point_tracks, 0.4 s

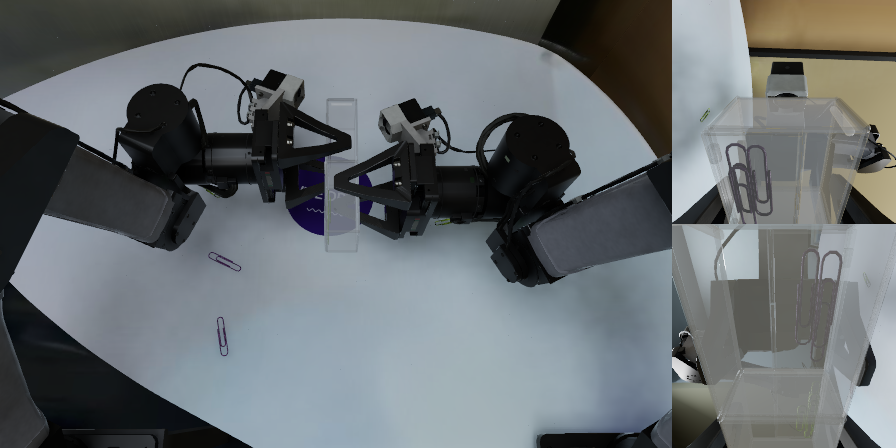R 11 -33 512, -100 1 0, 0 38 93, 59. L 2 -73 531, 100 0 1, 1 -39 -92, 70. Camera 599, 0 -37 -93
0: (456.7, 192.9, 0.512)
1: (346.6, 176.3, 0.475)
2: (345.2, 208.4, 0.548)
10: (230.8, 158.8, 0.529)
11: (338.8, 136.8, 0.489)
12: (337.5, 178.6, 0.572)

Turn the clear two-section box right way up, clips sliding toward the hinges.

0: (456.6, 193.1, 0.512)
1: (346.4, 177.2, 0.478)
2: (345.3, 207.9, 0.547)
10: (230.8, 158.2, 0.529)
11: (338.7, 139.7, 0.495)
12: (337.4, 175.2, 0.566)
